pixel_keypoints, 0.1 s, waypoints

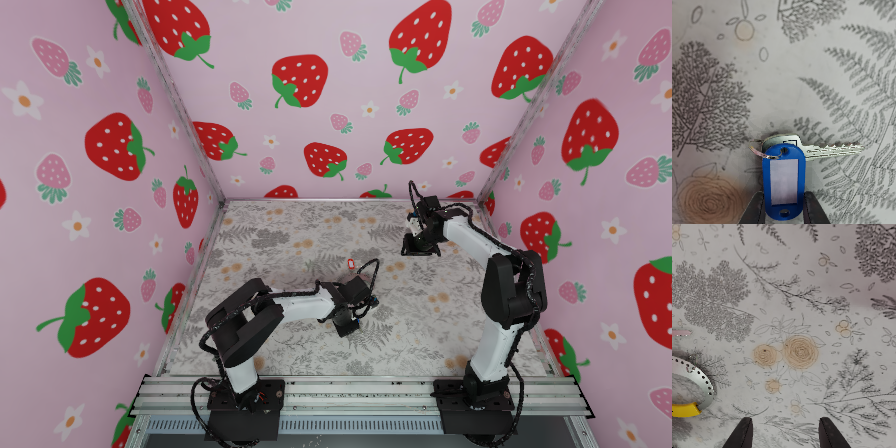R 248 99 932, -25 46 85, 96 4 26, 38. L 38 317 868, 22 55 81, 40 70 -59, 21. Camera 888, 0 -63 -77

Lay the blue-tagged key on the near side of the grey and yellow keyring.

R591522500564543499581543501 L504632499516660495508637503
